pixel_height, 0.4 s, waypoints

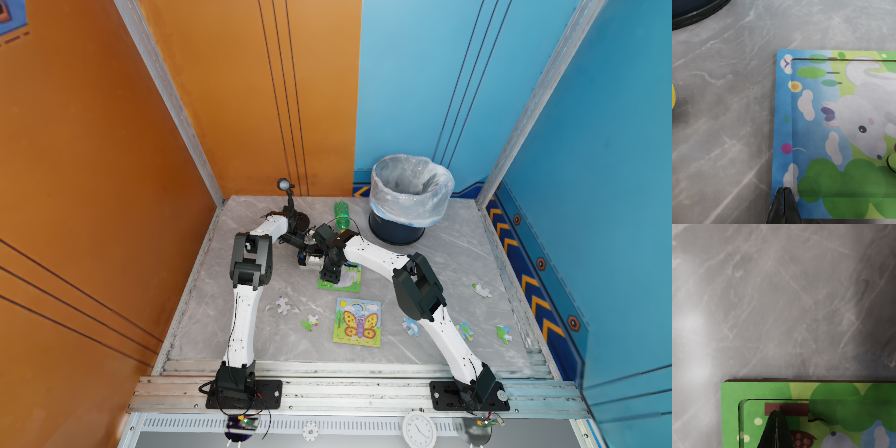R -43 875 478, -30 95 4, 12 0 99, 0. L -53 879 588, 81 58 -10, -11 -1 -99, 0. Camera 897, 0 77 64, 100 1 0

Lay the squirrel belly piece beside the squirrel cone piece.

R330268085508512509555 L322255004498500505500
